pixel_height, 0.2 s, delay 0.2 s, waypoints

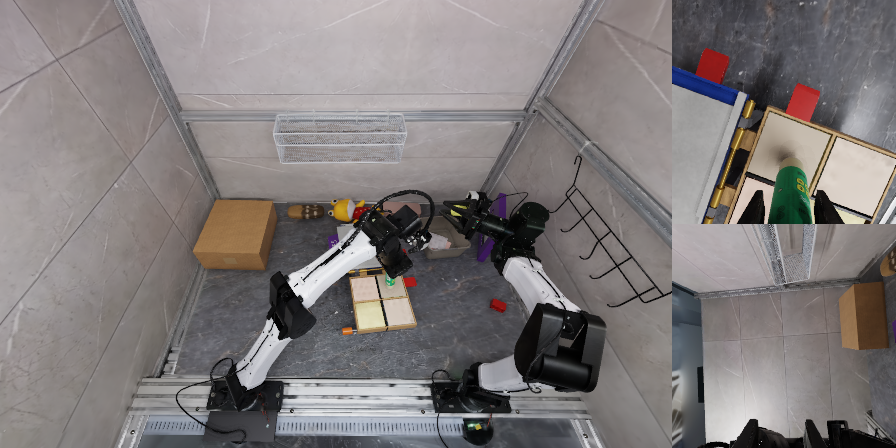R 296 537 508, -87 -4 48, -9 99 -7, 27. L 170 675 408, 33 93 16, 45 0 -89, 29. Camera 892, 0 76 65, 100 0 0

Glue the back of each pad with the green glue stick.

R447208355500500500473 L397267217500499500471
